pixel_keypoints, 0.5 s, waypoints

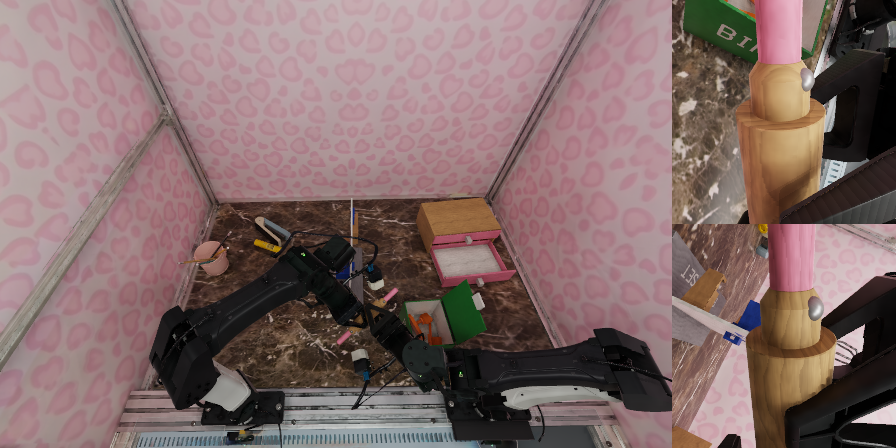R 92 213 695, -51 -49 71, -44 -56 -70, 47. L 58 230 694, 59 68 44, 33 30 -90, 27. Camera 873, -2 -64 -77

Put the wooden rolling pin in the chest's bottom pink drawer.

R572692500541636485535628515 L494600500527650507521636493
